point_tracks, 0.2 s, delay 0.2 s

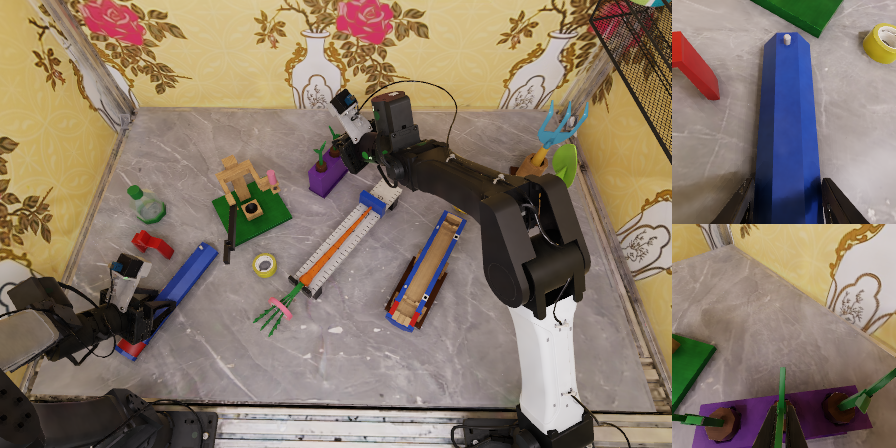R 6 -172 797, -62 -25 75, 68 -64 35, 5. L -341 149 729, 46 -15 87, 85 34 -39, 47. Camera 726, -2 -49 -87
0: (378.2, 148.5, 0.707)
1: (334.7, 146.2, 0.793)
2: (342.6, 139.6, 0.801)
10: (97.7, 324.7, 0.624)
11: (172.4, 308.2, 0.715)
12: (149.1, 293.5, 0.742)

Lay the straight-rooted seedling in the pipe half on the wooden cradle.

0: (379.7, 142.0, 0.688)
1: (335.3, 138.4, 0.773)
2: (342.1, 132.6, 0.780)
10: (97.9, 324.8, 0.624)
11: (164.7, 303.2, 0.724)
12: (156.8, 298.2, 0.733)
